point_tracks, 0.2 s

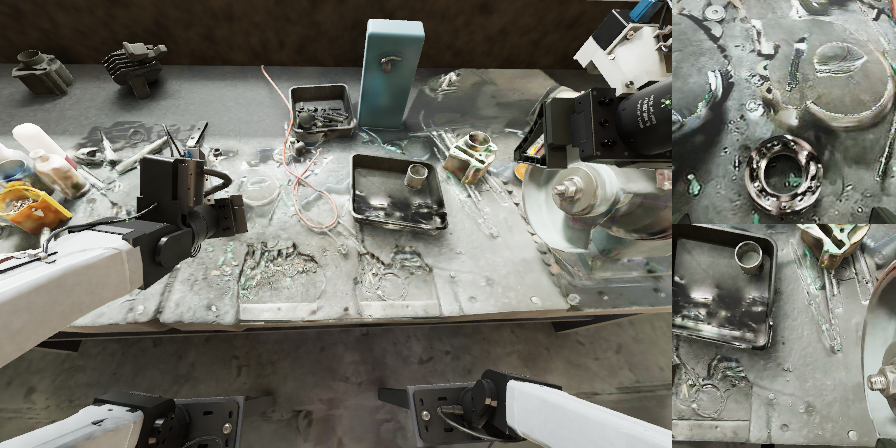R 272 -85 334, -6 5 100, 100 -1 6, 92. L -231 -24 533, -11 -21 97, 99 -11 9, 83. Camera 538, 3 -50 -86
0: (693.6, 106.4, 0.214)
1: (515.4, 153.6, 0.330)
2: (602.9, 154.1, 0.337)
10: (193.5, 224.5, 0.417)
11: (244.7, 208.9, 0.538)
12: (190.2, 214.4, 0.529)

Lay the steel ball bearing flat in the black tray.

0: (693.7, 106.3, 0.214)
1: (515.4, 153.5, 0.330)
2: (602.9, 154.0, 0.337)
10: (203.1, 226.8, 0.454)
11: (249.2, 214.5, 0.577)
12: (197.6, 219.4, 0.566)
